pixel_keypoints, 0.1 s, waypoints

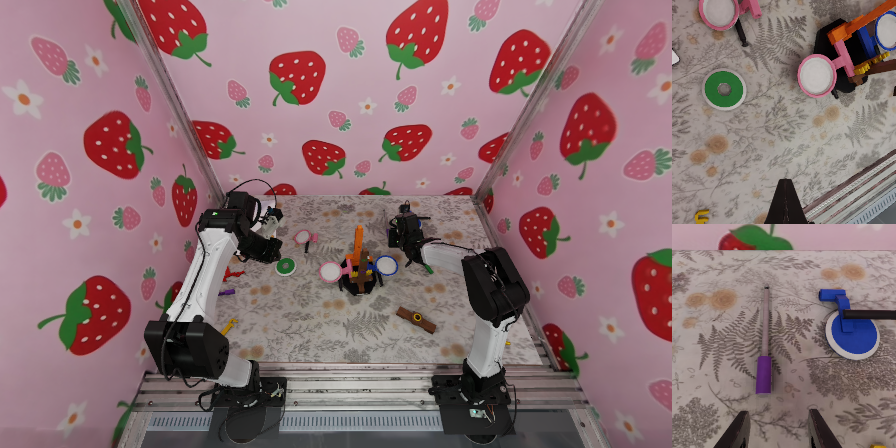R 231 33 1014, 0 -19 98, 100 0 0, 39. L -168 93 775, 38 39 84, 88 14 -46, 0. Camera 886, -1 -63 -78

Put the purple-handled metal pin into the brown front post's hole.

R564522538547516535564516535 L407547493433559509427555506
